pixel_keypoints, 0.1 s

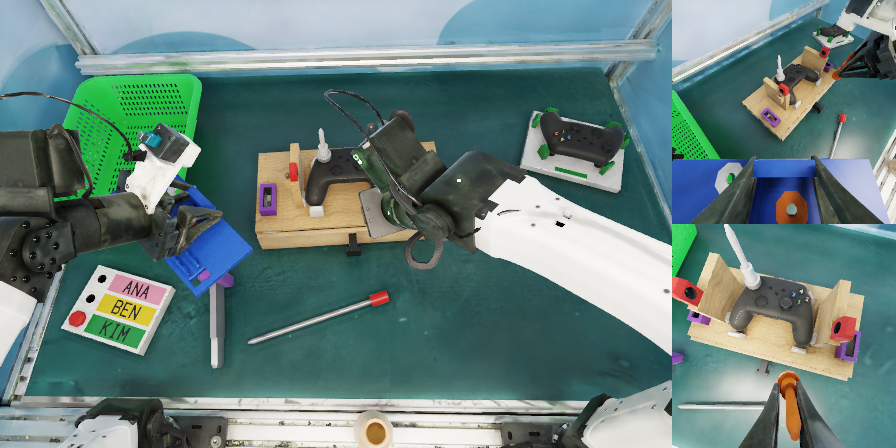R 76 -29 632, -13 -5 99, 95 -28 11, 15. L -180 -27 556, 57 -19 80, 71 61 -36, 52. Camera 708, -5 -47 -88

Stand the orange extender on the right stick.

R564435499535446501553439499 L276495500381492501351448498
